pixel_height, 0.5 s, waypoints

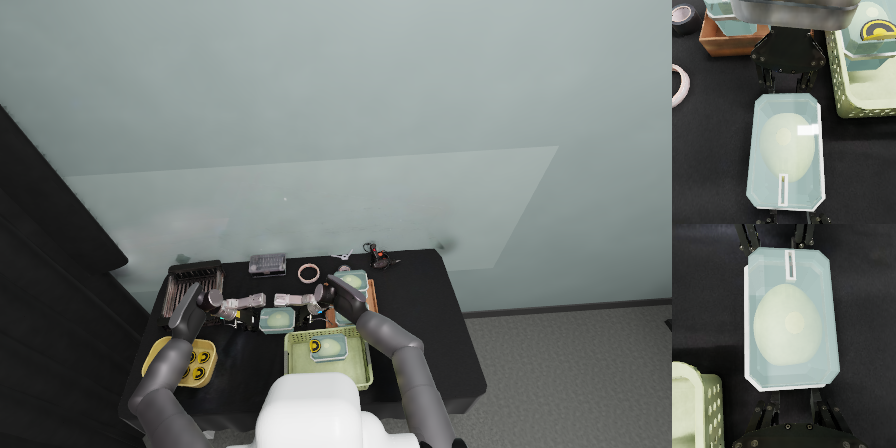R -191 1236 610, -51 85 10, 4 -10 99, 32. L -347 1237 605, 51 85 14, 11 9 -99, 31. Camera 1283, -3 75 67, 100 3 0

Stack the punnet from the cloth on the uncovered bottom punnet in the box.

R295302179501498502499 L256304178501501499499
